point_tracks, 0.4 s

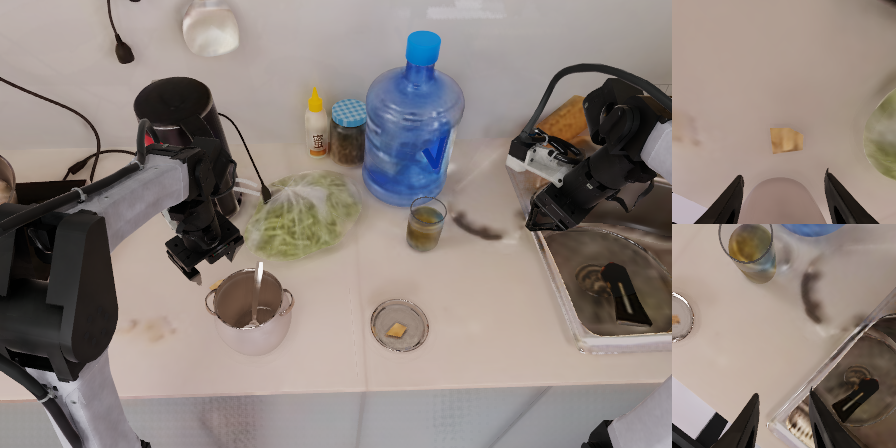R 322 -10 724, -23 41 88, 72 -54 44, 37. L -212 75 787, -3 60 80, 70 -56 44, 61. Camera 725, 0 -64 -77
0: (594.8, 180.0, 0.618)
1: (530.0, 227.3, 0.711)
2: (548.8, 208.4, 0.736)
10: (198.2, 226.0, 0.691)
11: (232.0, 253.5, 0.805)
12: (193.3, 281.9, 0.769)

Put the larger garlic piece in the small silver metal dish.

0: (594.7, 180.1, 0.618)
1: (529.8, 227.3, 0.711)
2: (548.8, 208.4, 0.736)
10: (205.4, 229.7, 0.702)
11: (235.6, 255.9, 0.818)
12: (197.8, 284.8, 0.779)
